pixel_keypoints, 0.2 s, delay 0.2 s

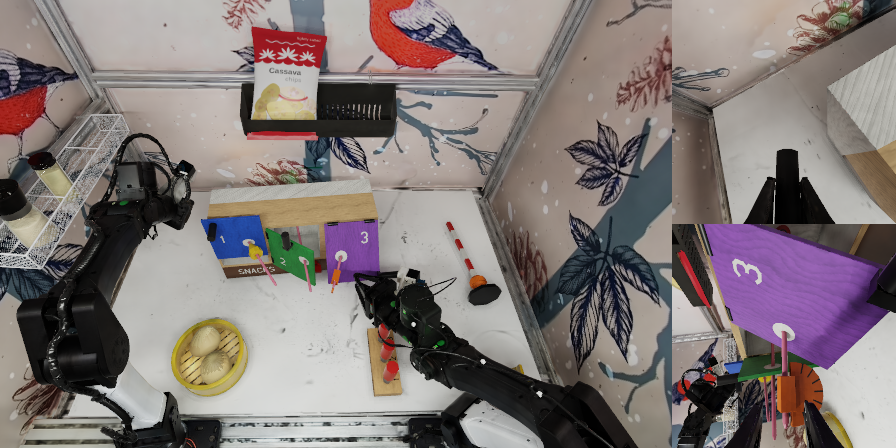R 53 135 799, -61 -44 66, 11 78 62, 28. L -382 -46 873, 4 -12 99, 89 46 2, 16. Camera 883, 2 -63 -77

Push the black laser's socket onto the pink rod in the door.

R560635500522575498524598503 L324478392351468406342464403
